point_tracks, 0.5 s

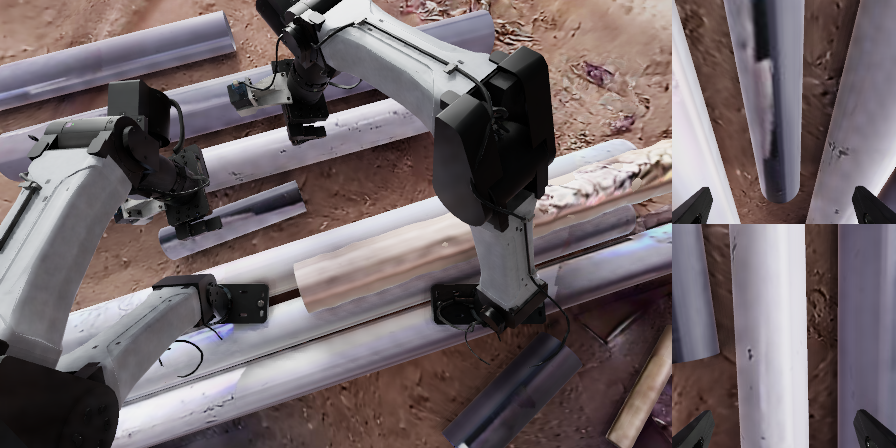R -83 -198 598, -35 21 91, -24 -96 12, 95. L -223 -40 570, 10 16 98, -32 -93 18, 95. Camera 707, -1 -17 -99
0: (308.7, 76.6, 0.488)
1: (298.2, 145.9, 0.591)
2: (284.1, 88.7, 0.605)
10: (167.7, 181.7, 0.452)
11: (201.5, 171.8, 0.581)
12: (217.4, 231.6, 0.560)

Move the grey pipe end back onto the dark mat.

0: (307.3, 81.2, 0.491)
1: (298.1, 151.7, 0.591)
2: (283.1, 96.1, 0.610)
10: (169.2, 185.1, 0.457)
11: (202.3, 177.4, 0.586)
12: (219.8, 235.6, 0.561)
